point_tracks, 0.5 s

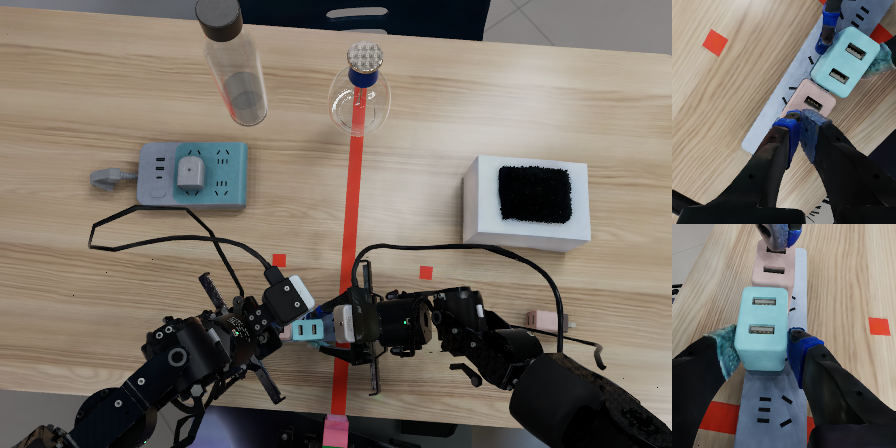R -32 141 701, -91 16 39, -7 -97 24, 26. L -82 128 670, 29 2 96, 55 81 -19, 0. Camera 769, 2 -25 -97
0: (397.8, 322.5, 0.654)
1: (312.6, 348.1, 0.695)
2: (310.7, 313.0, 0.706)
10: (224.9, 343.1, 0.555)
11: (275.4, 331.7, 0.668)
12: (267.1, 318.3, 0.672)

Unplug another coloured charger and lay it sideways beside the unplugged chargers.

0: (398.1, 319.1, 0.643)
1: (309.9, 340.1, 0.682)
2: (308.6, 314.0, 0.690)
10: (222.5, 348.0, 0.560)
11: (270.8, 339.0, 0.674)
12: (262.6, 325.7, 0.678)
